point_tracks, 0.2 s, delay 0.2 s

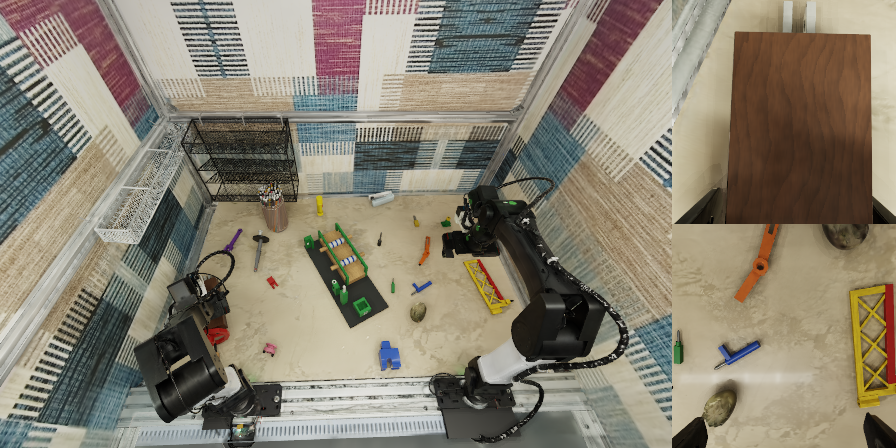R 365 86 826, 0 46 89, 100 -2 1, 94. L -399 264 897, -21 16 96, 91 -32 25, 82. Camera 889, 0 -63 -78
0: (479.7, 236.3, 0.719)
1: (441.7, 254.0, 0.826)
2: (480.7, 253.0, 0.827)
10: (200.4, 312.6, 0.781)
11: (226.3, 301.1, 0.910)
12: (193.3, 313.9, 0.884)

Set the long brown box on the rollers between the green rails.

0: (479.7, 236.3, 0.719)
1: (441.7, 254.0, 0.825)
2: (480.7, 253.1, 0.827)
10: (202.0, 312.3, 0.792)
11: (227.8, 301.2, 0.920)
12: (195.2, 313.6, 0.895)
